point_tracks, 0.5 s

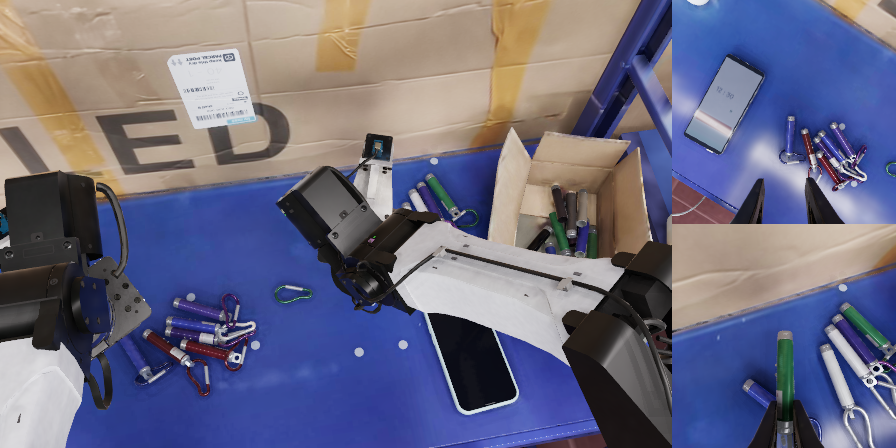R 41 -3 786, 9 -24 97, 99 15 -6, 13. L -241 96 622, -27 18 95, 75 -57 33, 31. Camera 748, 0 -48 -88
0: (365.0, 248.2, 0.670)
1: (356.3, 219.4, 0.787)
2: (382.7, 223.3, 0.785)
10: (76.0, 317.8, 0.509)
11: (112.5, 306.2, 0.630)
12: (66.3, 339.1, 0.614)

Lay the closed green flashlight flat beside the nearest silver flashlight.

0: (361.4, 227.0, 0.686)
1: (369.7, 198.7, 0.801)
2: (384.8, 203.7, 0.798)
10: (76.0, 317.9, 0.509)
11: (112.8, 306.0, 0.631)
12: (65.7, 339.5, 0.613)
